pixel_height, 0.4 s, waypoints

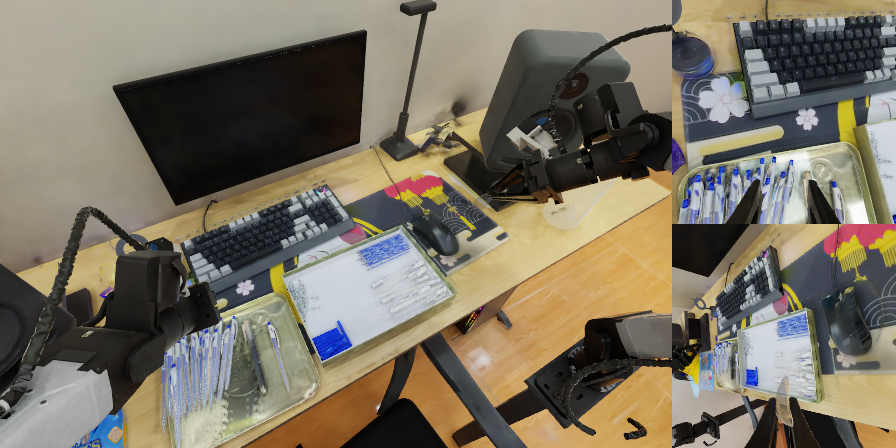R 285 427 426, -72 65 22, 69 68 26, 11. L -230 524 267, -4 76 65, 94 -19 28, 34. Camera 644, 0 77 64, 100 0 0

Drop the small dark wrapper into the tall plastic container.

R533188219506517479495 L164320067473457498501
